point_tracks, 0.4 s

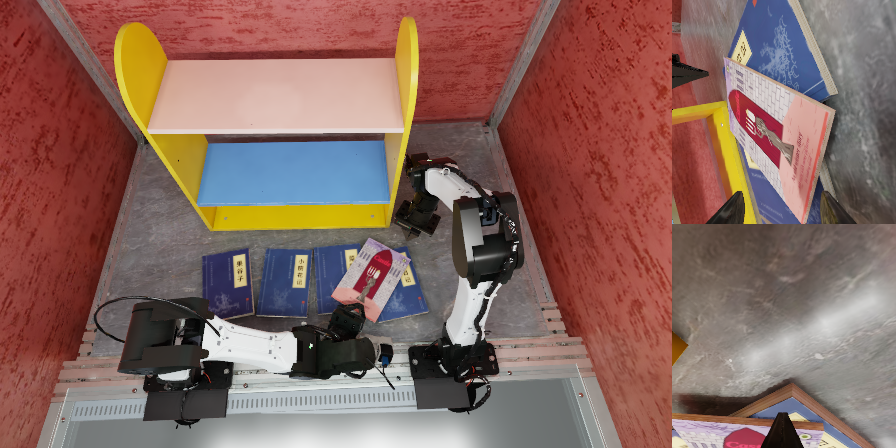R 194 34 977, -11 60 79, 87 45 -22, 0. L 48 212 858, 42 -31 85, -21 88 42, 45. Camera 919, -2 -49 -87
0: (422.1, 208.1, 0.882)
1: (405.4, 235.0, 0.979)
2: (412.3, 238.4, 0.975)
10: (335.1, 344.9, 0.756)
11: (353.5, 325.3, 0.872)
12: (360.0, 303.6, 0.844)

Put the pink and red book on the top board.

0: (422.1, 210.4, 0.883)
1: (404.1, 242.5, 0.967)
2: (411.0, 246.1, 0.962)
10: (346.6, 349.4, 0.755)
11: (364.0, 324.9, 0.869)
12: (372.8, 306.6, 0.837)
